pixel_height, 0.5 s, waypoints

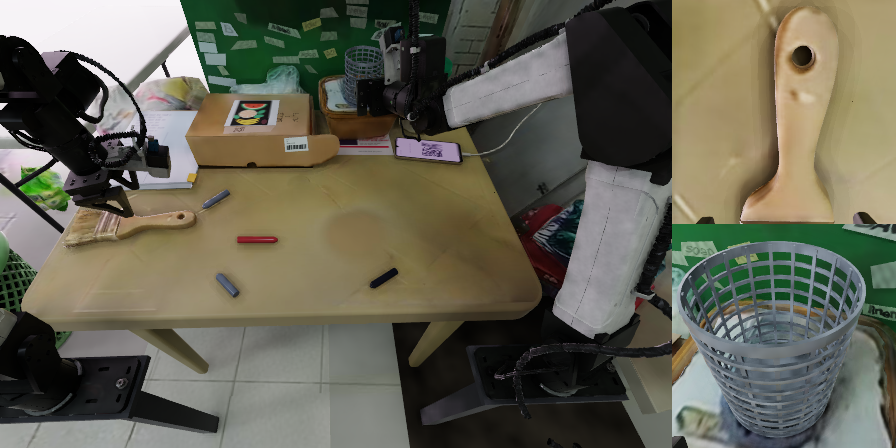R 98 350 633, -29 34 89, 95 1 30, 94. L -364 416 368, 13 99 5, 20 2 -98, 62. Camera 492, 2 80 60, 100 -2 0

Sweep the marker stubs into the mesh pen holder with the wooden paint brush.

R376079161507500502500 L131202072496502499499
